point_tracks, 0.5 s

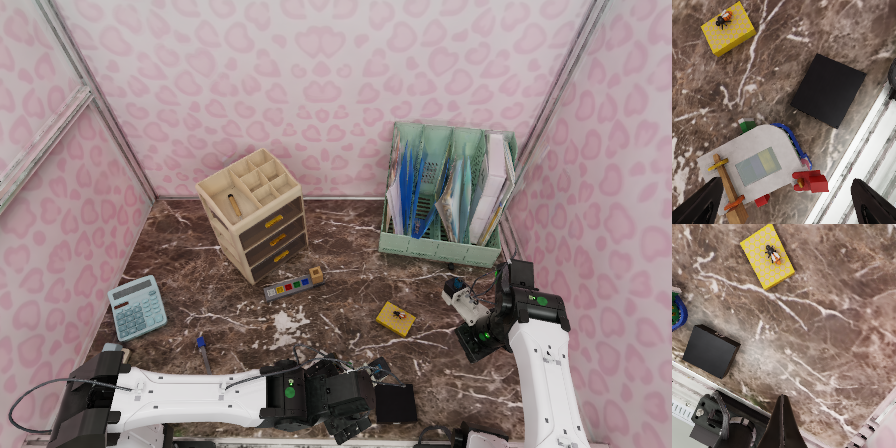R 263 239 759, -17 46 87, 88 -32 34, 0. L 25 330 731, 38 28 88, 47 76 -44, 95. Camera 912, -1 -63 -77
0: (497.7, 328.7, 0.654)
1: (461.4, 343.2, 0.756)
2: (468.9, 339.0, 0.762)
10: (323.7, 400.8, 0.625)
11: (363.4, 421.4, 0.706)
12: (335.2, 365.0, 0.756)

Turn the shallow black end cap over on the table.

0: (530.7, 335.9, 0.646)
1: (491.1, 342.8, 0.755)
2: (499.1, 338.9, 0.759)
10: (347.0, 387.8, 0.630)
11: (371.7, 424.3, 0.702)
12: (352.4, 363.4, 0.762)
